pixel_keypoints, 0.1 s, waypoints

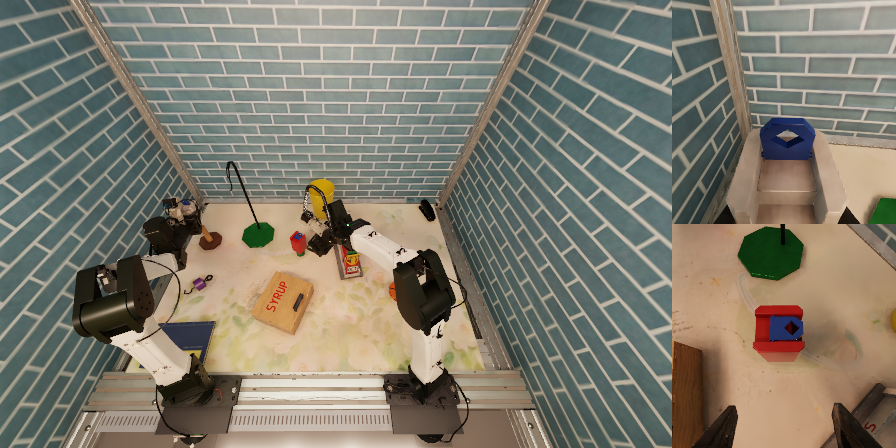R -77 60 823, -59 19 78, 52 -65 55, 69. L -528 -41 839, -11 -66 74, 99 -8 8, 46. Camera 801, 1 -64 -77

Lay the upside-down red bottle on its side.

R495516503468533503480511496 L344517499364482499349484500
